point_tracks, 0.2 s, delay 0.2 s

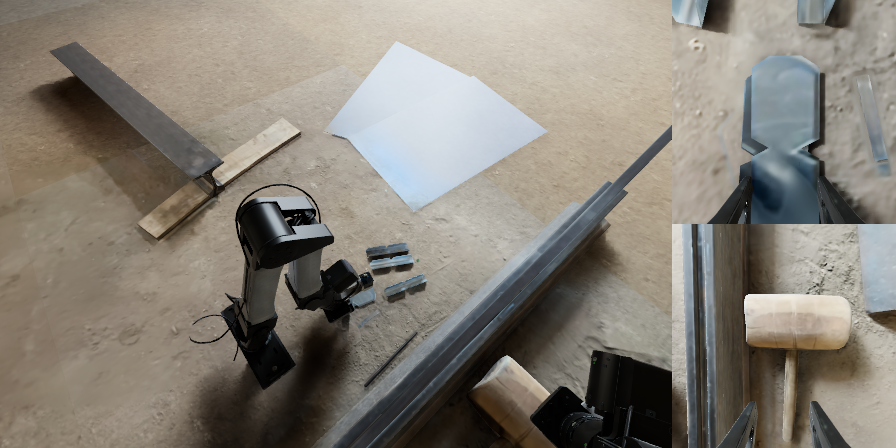R 335 293 500, 31 32 89, 64 63 -45, 39. L 22 217 938, 37 31 88, 41 79 -45, 48. Camera 902, 0 -57 -82
0: (595.1, 444.4, 0.393)
1: (546.5, 406.1, 0.513)
2: (584.1, 442.0, 0.487)
10: (327.1, 297.4, 0.833)
11: (349.3, 314.0, 0.923)
12: (338.9, 292.0, 0.953)

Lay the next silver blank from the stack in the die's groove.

0: (594.9, 444.1, 0.393)
1: (546.1, 405.7, 0.514)
2: (584.3, 442.2, 0.487)
10: (331.8, 286.5, 0.783)
11: (353.9, 304.8, 0.874)
12: (343.5, 283.6, 0.903)
